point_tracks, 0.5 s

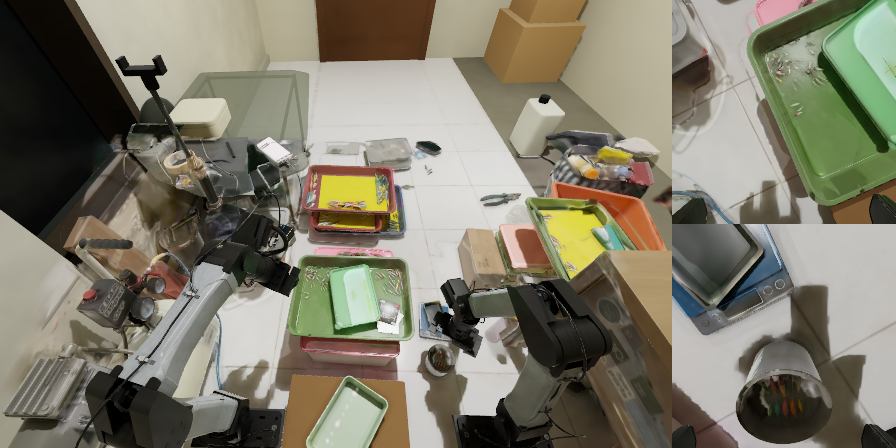R 351 358 879, 5 66 75, 81 41 -42, 92. L -143 131 733, 22 30 93, 89 32 -32, 91. Camera 1041, -3 -65 -76
0: (460.9, 325.2, 0.789)
1: (432.9, 330.5, 0.902)
2: (468.5, 351.5, 0.856)
10: (258.2, 267.7, 0.622)
11: (298.8, 283.4, 0.716)
12: (262.8, 266.9, 0.751)

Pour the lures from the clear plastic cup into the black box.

0: (466.3, 326.8, 0.783)
1: (435.5, 331.2, 0.895)
2: (465.9, 361.6, 0.834)
10: (258.2, 267.7, 0.622)
11: (298.9, 283.5, 0.716)
12: (262.7, 266.9, 0.751)
